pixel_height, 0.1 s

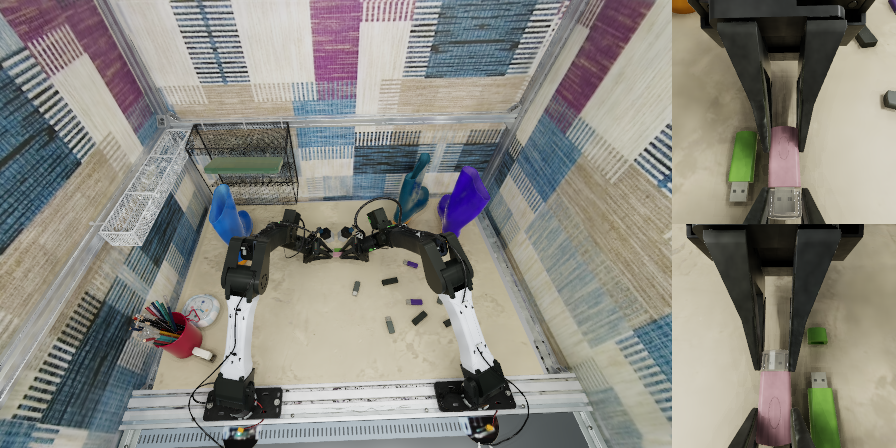R 12 868 575, -85 52 -4, -3 3 100, 19. L -37 865 573, 84 55 2, 3 -1 -100, 18. Camera 896, -1 77 64, 100 1 0

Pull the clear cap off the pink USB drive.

R343254025500500500489 L323255029499498500490
